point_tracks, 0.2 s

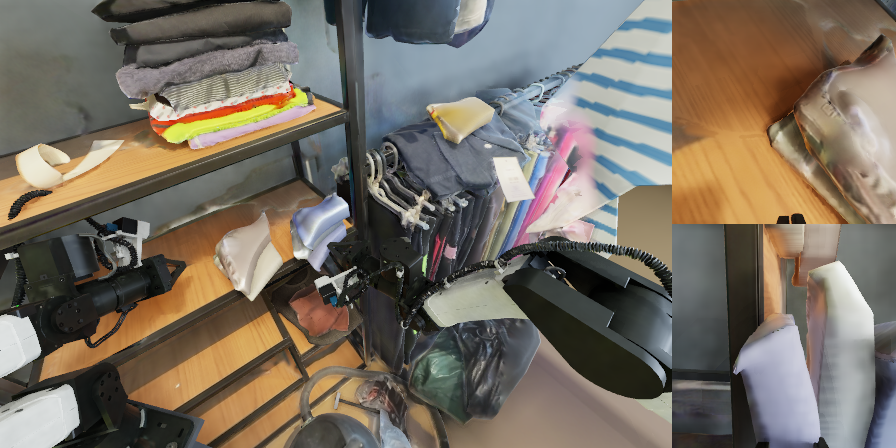R -7 60 619, -74 -34 58, -15 -76 -64, 19. L -322 87 544, 25 -17 95, 91 -30 -29, 2. Camera 477, -11 -74 -67
0: (375.6, 272.8, 0.550)
1: (334.3, 255.6, 0.632)
2: (331.7, 243.9, 0.607)
10: (118.9, 289.9, 0.430)
11: (183.0, 265.0, 0.541)
12: (175.2, 267.7, 0.547)

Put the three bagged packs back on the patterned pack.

0: (375.2, 270.8, 0.546)
1: (332.7, 249.8, 0.620)
2: (331.5, 243.8, 0.606)
10: (118.8, 289.9, 0.430)
11: (182.9, 265.0, 0.541)
12: (175.3, 267.6, 0.547)
